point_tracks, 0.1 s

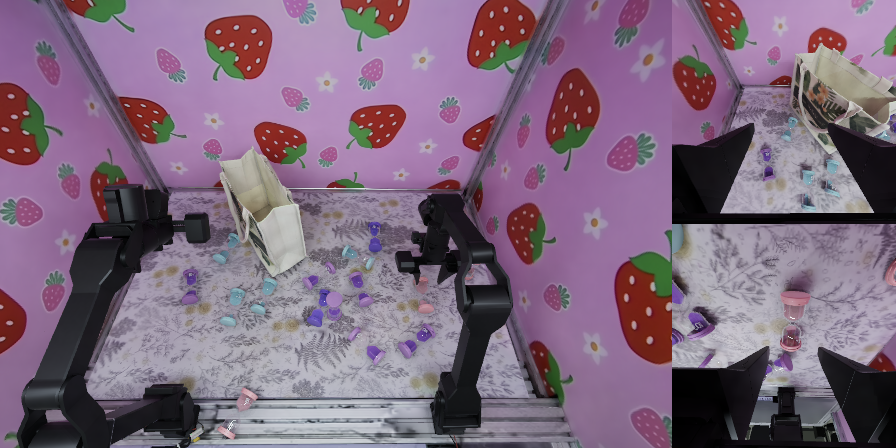R 251 155 871, 1 82 58, 100 -2 2, 56. L -361 -7 728, -3 -24 97, 100 -2 3, 86. Camera 872, 0 -63 -78
0: (435.7, 246.6, 0.802)
1: (414.2, 281.0, 0.871)
2: (441.9, 280.4, 0.872)
10: (149.7, 235.7, 0.612)
11: (201.3, 220.7, 0.730)
12: (154.3, 221.5, 0.727)

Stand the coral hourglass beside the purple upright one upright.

0: (435.7, 246.6, 0.802)
1: (414.1, 280.9, 0.871)
2: (441.9, 280.3, 0.872)
10: (149.6, 235.7, 0.612)
11: (201.2, 220.6, 0.730)
12: (154.1, 221.4, 0.727)
